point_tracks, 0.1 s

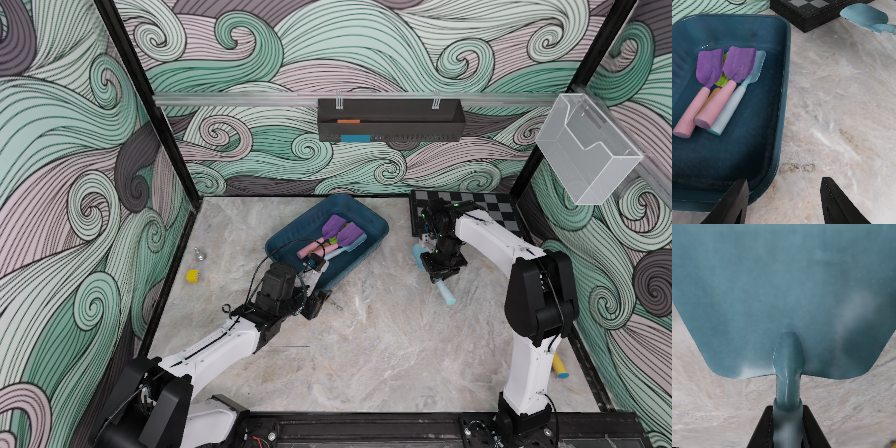R 273 146 912, 2 69 72, 96 -21 16, 19. L -41 162 859, 53 -11 84, 76 50 -41, 53. Camera 884, 0 -65 -76
0: (446.6, 250.0, 0.825)
1: (430.5, 279.9, 0.909)
2: (443.8, 276.5, 0.915)
10: (289.5, 302.1, 0.758)
11: (330.6, 295.9, 0.844)
12: (309.3, 279.4, 0.874)

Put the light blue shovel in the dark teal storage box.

0: (422.8, 254.9, 0.797)
1: (410.6, 282.2, 0.886)
2: (418.3, 282.7, 0.885)
10: (292.6, 327.7, 0.713)
11: (334.6, 306.8, 0.799)
12: (309.0, 292.3, 0.824)
